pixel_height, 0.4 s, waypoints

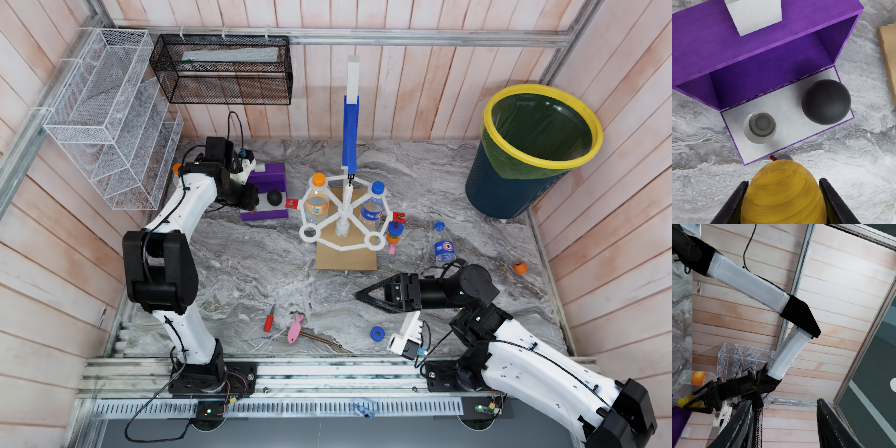R 57 649 228, -99 -12 -6, 13 -96 -24, 41. L -235 827 557, 18 91 36, 96 -8 -28, 44. Camera 947, 1 86 50, 100 -1 0

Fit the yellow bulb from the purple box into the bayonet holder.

R361294288468508505501 L251214162499502477493
